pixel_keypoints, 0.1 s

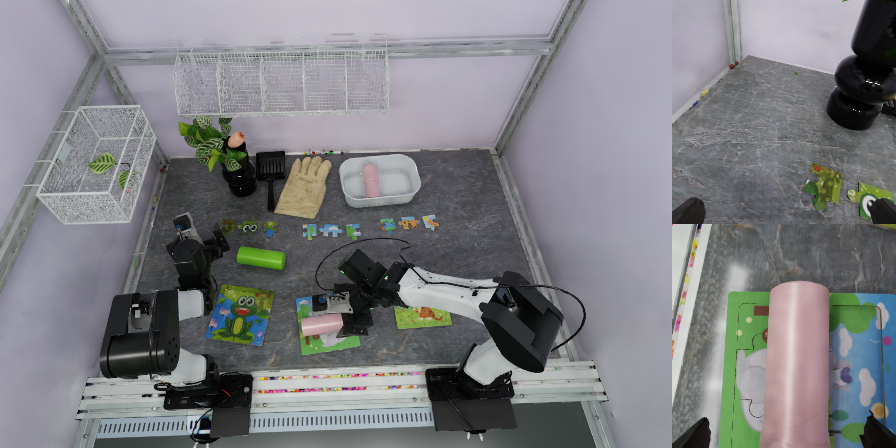R 3 232 914, -54 55 64, -18 -81 55, 78. L -364 22 998, -26 -62 74, 95 -30 7, 92. Camera 970, 0 -53 -85

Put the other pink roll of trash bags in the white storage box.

R523618523498676524492615525 L364559500
